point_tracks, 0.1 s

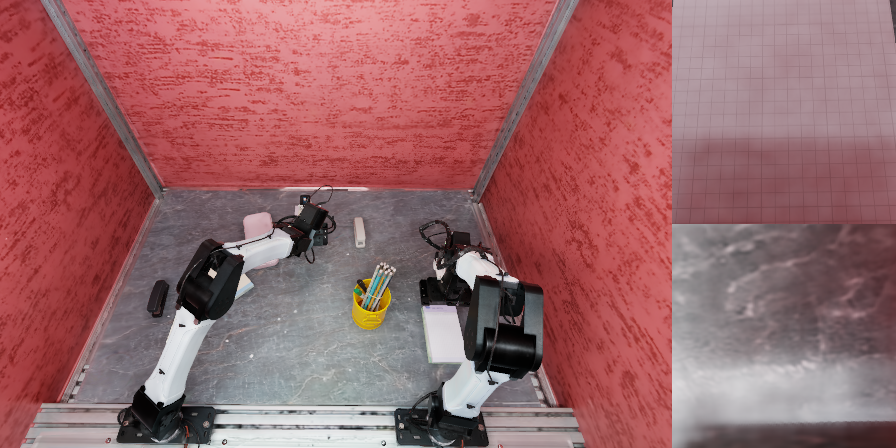R 287 217 916, -1 59 81, 100 3 0, 87. L -92 22 1059, -3 -12 99, 100 0 3, 86. Camera 882, 1 -63 -78
0: (452.6, 283.5, 0.819)
1: (420.3, 302.2, 0.916)
2: (459.1, 303.2, 0.916)
10: (304.5, 236.8, 0.940)
11: (323.7, 230.9, 1.061)
12: (290.4, 231.0, 1.058)

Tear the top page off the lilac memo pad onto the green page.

0: (453.0, 282.9, 0.820)
1: (428.1, 302.1, 0.916)
2: (451.9, 302.6, 0.916)
10: (303.9, 239.8, 0.957)
11: (322.8, 235.0, 1.077)
12: (291.5, 234.4, 1.076)
